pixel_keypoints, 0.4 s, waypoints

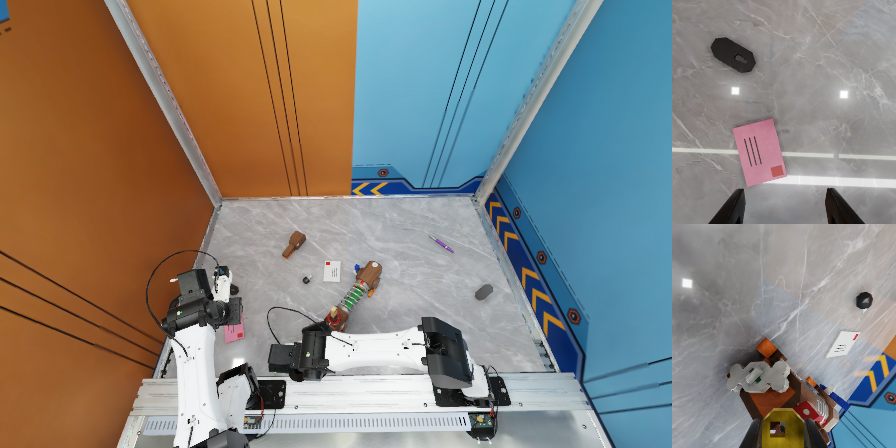R -37 303 773, 3 1 100, -33 -94 2, 27. L -295 241 774, 0 23 97, 100 -5 1, 51. Camera 892, -2 -63 -78

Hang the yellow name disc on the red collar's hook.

R484687507489663506486654505 L378633500409627500381628499
